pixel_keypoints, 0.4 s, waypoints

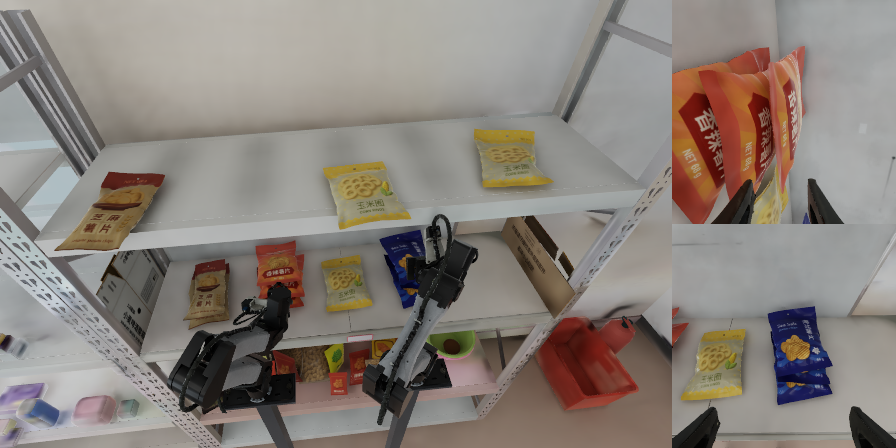R 250 101 966, -5 -20 98, 100 -9 4, 93. L -191 222 1162, -13 -37 92, -1 -93 -37, 41. Camera 1068, -3 -72 -69

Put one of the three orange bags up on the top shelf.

R604576500 L445628500443586498444605497
